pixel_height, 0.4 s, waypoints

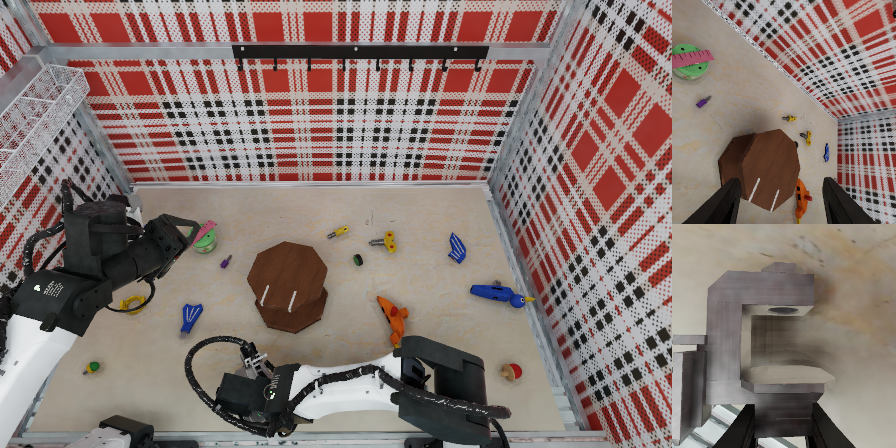R -139 835 222, -28 92 28, 85 10 52, 30. L -270 558 430, 32 52 79, 67 -72 20, 55. Camera 876, 0 77 64, 100 -1 0

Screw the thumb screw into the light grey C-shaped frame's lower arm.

R275402023501502491470 L186236318500500500501
